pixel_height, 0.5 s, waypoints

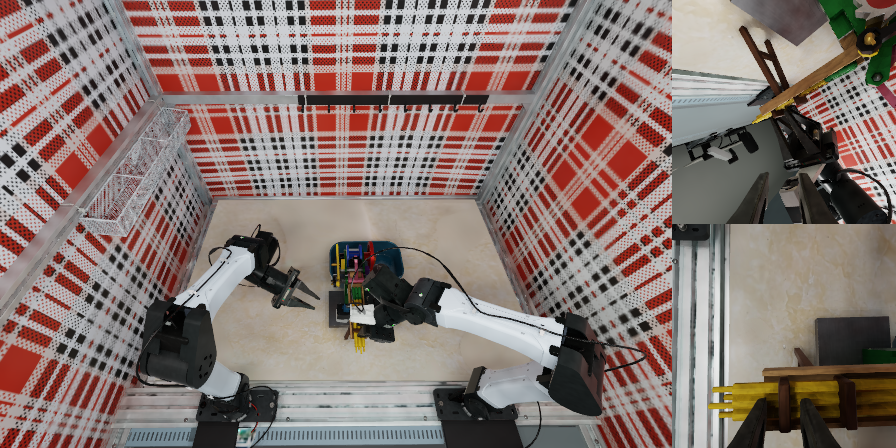R 65 752 274, -50 87 -1, -1 0 100, 23. L -61 699 325, 82 51 -26, 50 -42 76, 21. Camera 895, 0 77 64, 100 0 0

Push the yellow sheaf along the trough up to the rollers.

R361329143500500500485 L312302196500500500499
